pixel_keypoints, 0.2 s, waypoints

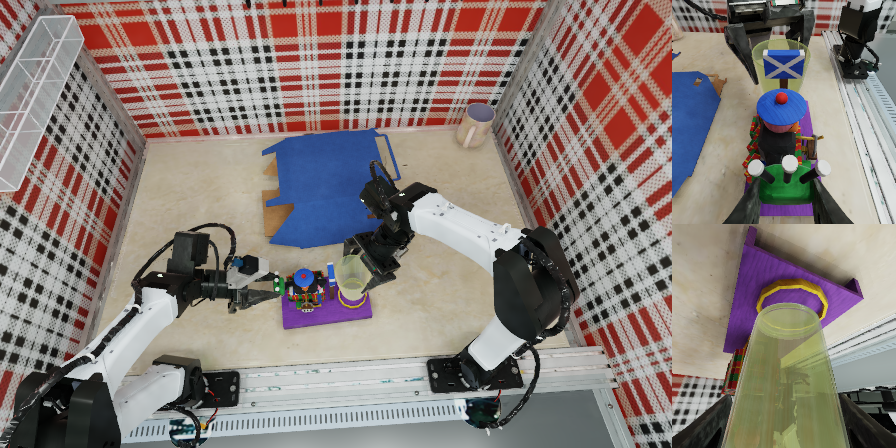R 44 115 804, -50 68 54, 55 73 -41, 76. L -132 132 769, 91 11 40, 12 85 -51, 37. Camera 874, 0 -52 -86

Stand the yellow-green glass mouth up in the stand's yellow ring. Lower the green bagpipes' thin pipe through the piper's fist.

R549537525506570509528614511 L380588501439608503438577497
